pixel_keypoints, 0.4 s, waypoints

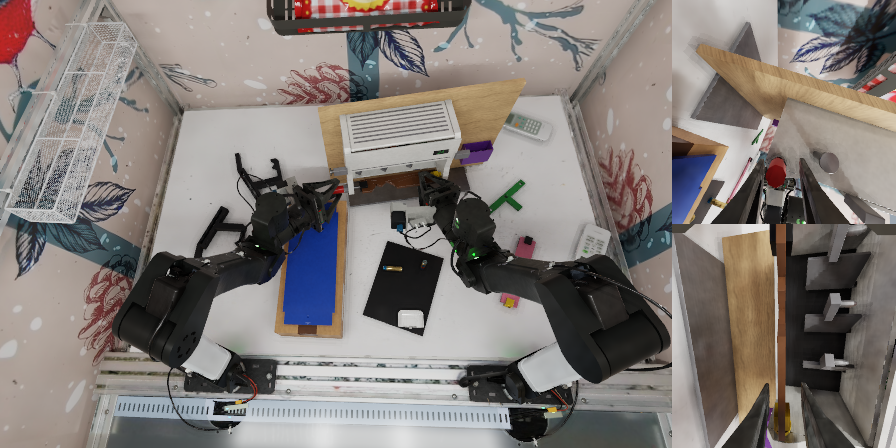R 193 -97 809, -35 -75 55, -9 -56 -82, 31. L -1 -78 817, 71 -57 40, -13 -67 -73, 35. Camera 853, -8 -39 -92

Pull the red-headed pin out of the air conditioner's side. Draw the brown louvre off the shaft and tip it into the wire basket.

R615495500585445497587425505 L459494504498438508501461502
